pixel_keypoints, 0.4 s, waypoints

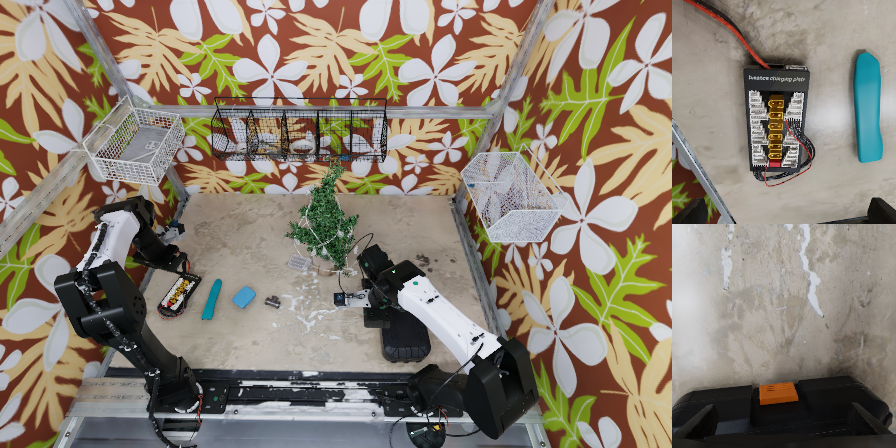R 92 233 814, -17 50 85, -2 -86 51, 82. L -494 132 871, 1 64 76, 96 20 -18, 85. Camera 890, 0 -64 -77

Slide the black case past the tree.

R547609501536657498533607497 L315532502351574501319560503
